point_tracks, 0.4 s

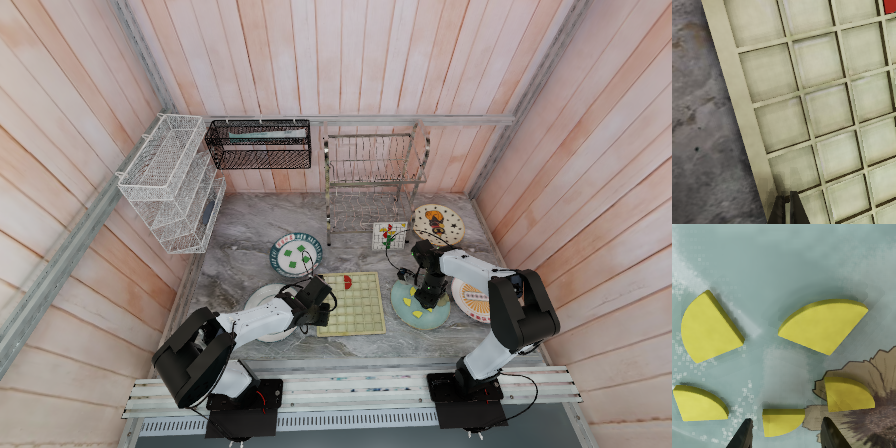R 303 258 903, 10 69 72, 63 -60 49, 37. L -51 292 880, 24 34 91, 96 5 -28, 3. Camera 892, 1 -62 -78
0: (433.2, 282.4, 0.816)
1: (423.4, 308.2, 0.889)
2: (431.4, 295.6, 0.916)
10: (307.6, 312.4, 0.771)
11: (323.5, 314.7, 0.877)
12: (316.9, 313.7, 0.883)

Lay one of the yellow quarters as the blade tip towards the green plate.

0: (433.1, 285.2, 0.823)
1: (423.7, 310.7, 0.895)
2: (431.7, 298.3, 0.922)
10: (307.6, 313.6, 0.779)
11: (322.9, 316.1, 0.884)
12: (316.6, 315.2, 0.890)
